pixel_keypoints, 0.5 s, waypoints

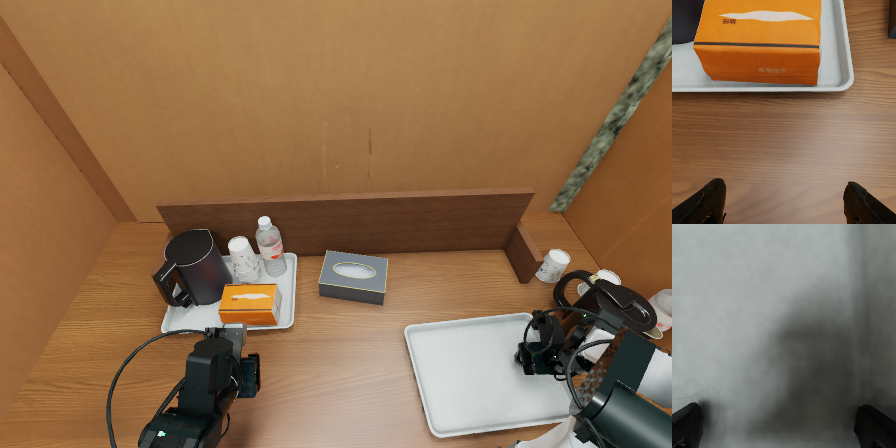R 480 326 783, 1 39 92, 100 -1 0, 69. L -195 276 662, -1 -3 100, 100 -4 0, 54. Camera 820, -2 -69 -73

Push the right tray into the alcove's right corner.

R703686501654687502694685504 L385749500425700500386703499
